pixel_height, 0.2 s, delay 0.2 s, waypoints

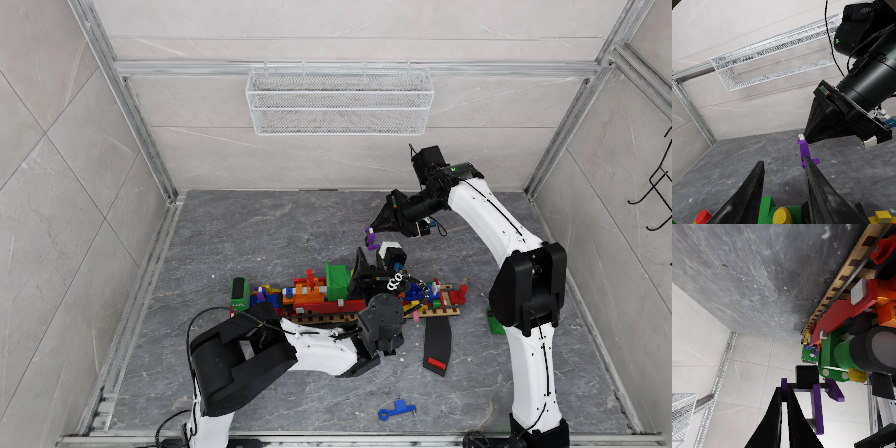R 100 693 566, -74 67 3, 12 17 -98, 6. L 75 648 457, -13 -4 99, 96 25 13, 40. Camera 888, 1 77 64, 100 -1 0

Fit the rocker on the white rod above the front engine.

R368228218484496520494 L369254241500500500501
